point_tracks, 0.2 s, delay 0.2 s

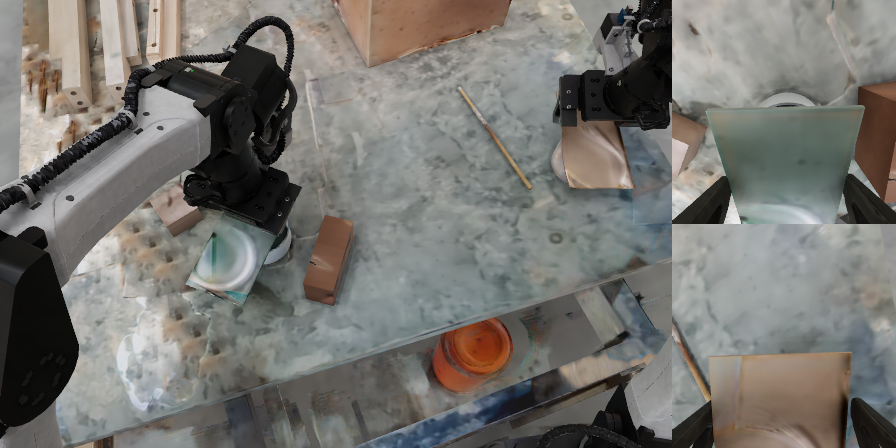R 366 -155 789, -2 11 99, 100 2 2, 94. L -108 -13 710, 5 39 92, 92 34 -19, 79. Camera 718, -2 -45 -89
0: (639.2, 86.2, 0.669)
1: (552.1, 115.3, 0.787)
2: (630.5, 116.9, 0.790)
10: (231.2, 169.1, 0.599)
11: (286.4, 226.9, 0.700)
12: (218.3, 200.7, 0.719)

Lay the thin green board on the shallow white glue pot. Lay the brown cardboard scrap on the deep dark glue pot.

0: (666.9, 58.8, 0.608)
1: (569.3, 82.6, 0.728)
2: (655.3, 84.8, 0.728)
10: (251.7, 155.2, 0.636)
11: (296.8, 216.7, 0.735)
12: (235.0, 193.3, 0.753)
